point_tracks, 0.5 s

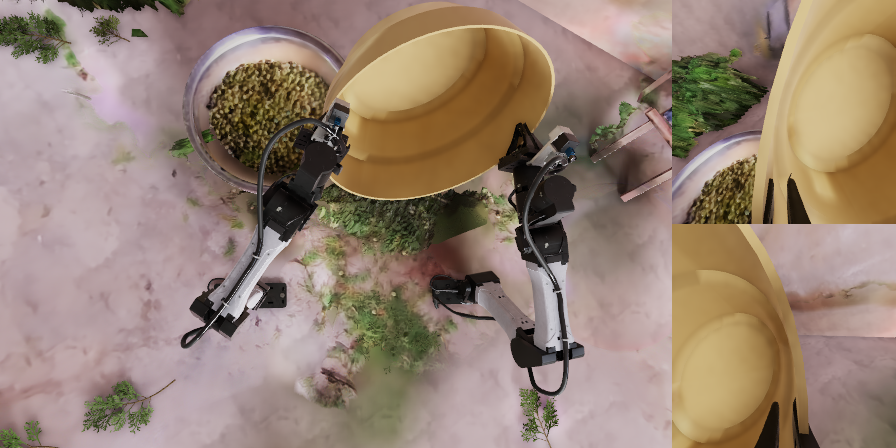R 392 -199 944, 0 -96 26, 92 10 37, 8. L -11 -225 907, 23 -88 42, 92 34 20, 8. Camera 1283, 10 -15 -98
0: (528.4, 183.0, 0.912)
1: (516.8, 128.3, 0.939)
2: (527.1, 130.7, 0.949)
10: (315.8, 161.4, 0.856)
11: (337.0, 115.6, 0.910)
12: (324.4, 110.3, 0.904)

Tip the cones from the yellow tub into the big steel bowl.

0: (562.6, 199.9, 0.892)
1: (544.1, 151.2, 0.948)
2: (550.8, 153.7, 0.956)
10: (349.1, 168.5, 0.841)
11: (365.9, 130.4, 0.915)
12: (357.1, 126.2, 0.912)
